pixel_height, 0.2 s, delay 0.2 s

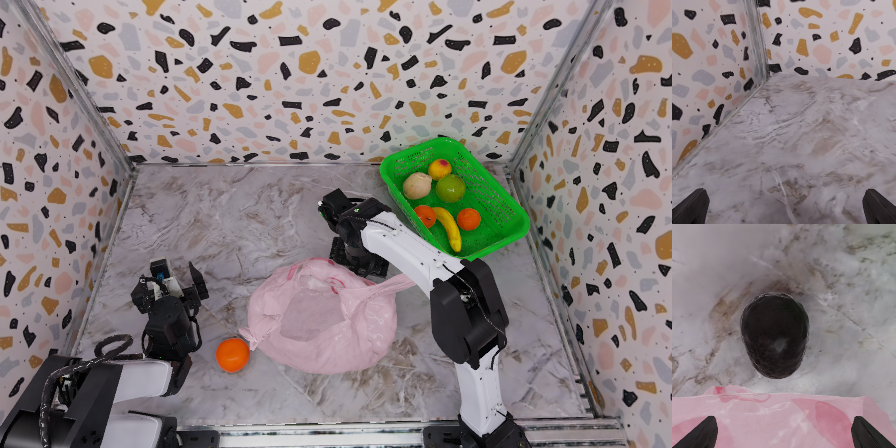R 67 830 443, 9 98 16, 97 -5 -24, 84. L -356 802 408, -39 18 90, 92 9 38, 94. Camera 924, 1 83 56, 100 -1 0

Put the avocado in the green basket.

R360259102510503501501 L169274122
